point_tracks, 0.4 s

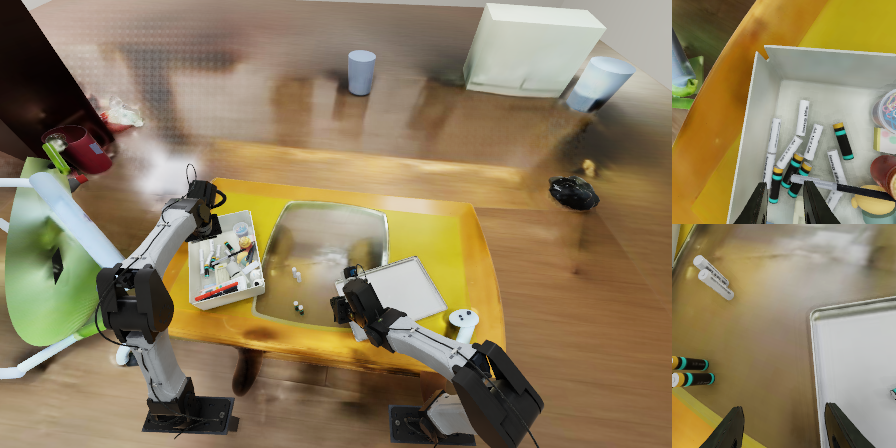R 15 229 851, -41 -1 91, 91 -8 40, 53. L -425 33 904, -39 26 88, 86 -24 45, 25. Camera 887, 2 -62 -79
0: (360.4, 312.6, 0.741)
1: (329.7, 303.0, 0.836)
2: (351.8, 298.5, 0.865)
10: (200.9, 224.6, 0.798)
11: (209.7, 232.7, 0.914)
12: (194.6, 236.3, 0.894)

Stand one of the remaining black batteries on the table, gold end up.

0: (373.9, 282.6, 0.749)
1: (352.8, 283.8, 0.858)
2: (366.7, 290.5, 0.861)
10: (200.8, 224.6, 0.798)
11: (209.5, 232.7, 0.914)
12: (194.7, 236.2, 0.894)
